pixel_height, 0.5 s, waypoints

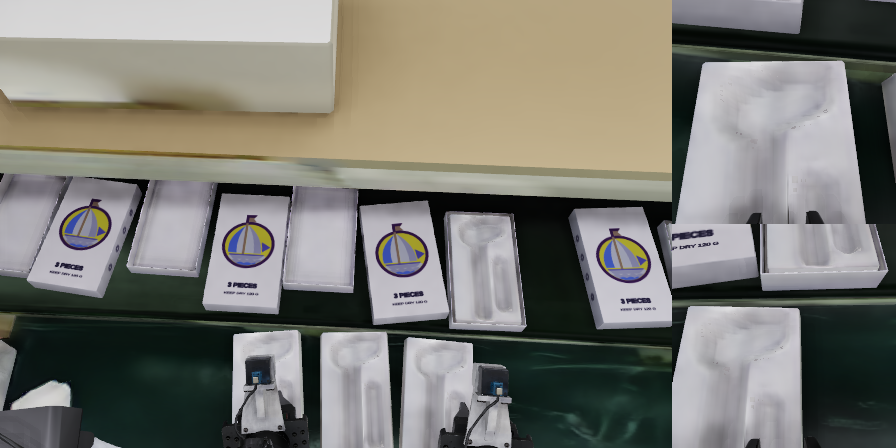R 167 774 153, 6 67 74, 100 0 -8, 22. L -95 813 176, -6 67 74, 100 1 7, 21. Camera 857, -1 88 48, 100 1 0

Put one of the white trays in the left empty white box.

R473413082500500500499 L272399027500500500499
